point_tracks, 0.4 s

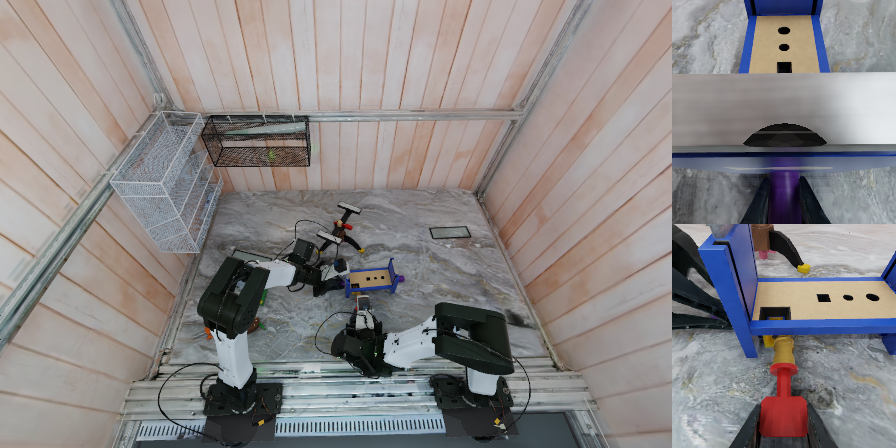R 76 274 876, -5 -41 91, 100 -6 3, 30. L 13 200 936, 79 33 52, 10 77 -63, 20. Camera 880, 0 -63 -78
0: (366.2, 342.7, 0.767)
1: (352.4, 312.7, 0.875)
2: (368.2, 311.5, 0.877)
10: (309.6, 275.7, 0.873)
11: (340.4, 289.5, 0.923)
12: (339.2, 278.7, 0.948)

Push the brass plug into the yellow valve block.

0: (365.3, 343.0, 0.765)
1: (353.0, 313.6, 0.875)
2: (364.6, 312.6, 0.877)
10: (309.6, 275.7, 0.873)
11: (340.1, 287.7, 0.927)
12: (339.3, 280.5, 0.944)
